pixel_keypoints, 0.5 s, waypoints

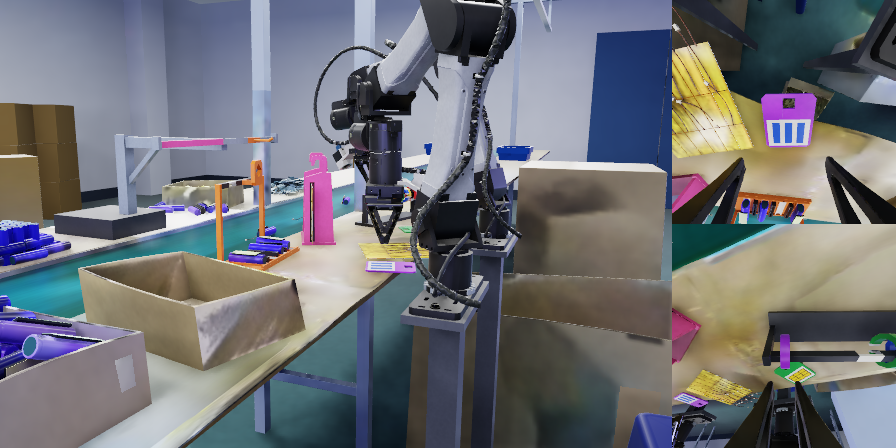R 94 -104 1420, 10 99 9, 64 -13 76, 22. L 87 14 1020, 0 98 18, -10 18 -98, 84. Camera 258, 0 -98 -18

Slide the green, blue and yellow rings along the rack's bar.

R534378501533451505542449501 L549412500548521497549504502
